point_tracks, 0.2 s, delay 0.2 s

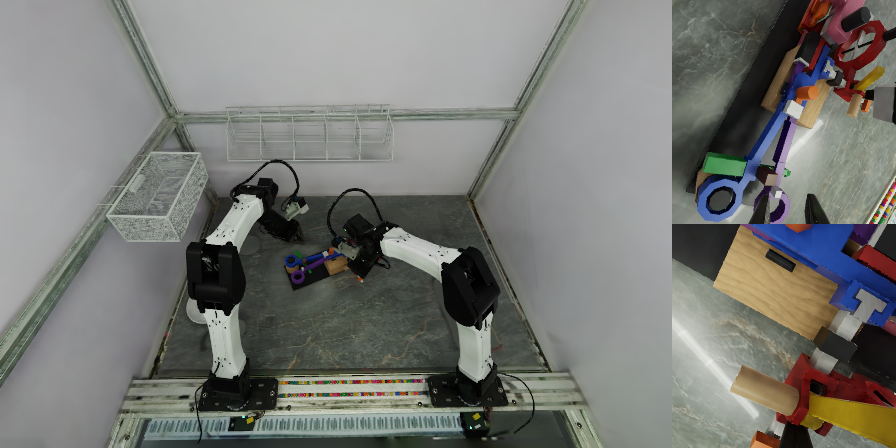R 76 147 906, -16 48 86, 58 -66 47, 0. L -116 53 877, 56 50 67, 71 13 -69, 22. Camera 871, 1 -64 -77
0: (368.0, 254.2, 0.803)
1: (357.1, 270.3, 0.902)
2: (360.3, 265.9, 0.911)
10: (273.6, 221.7, 0.796)
11: (304.1, 241.5, 0.862)
12: (296.1, 239.2, 0.891)

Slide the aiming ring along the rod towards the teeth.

0: (366.9, 251.7, 0.803)
1: (355.1, 266.5, 0.904)
2: (358.4, 262.1, 0.913)
10: (273.6, 221.7, 0.797)
11: (303.9, 241.5, 0.863)
12: (296.1, 239.3, 0.891)
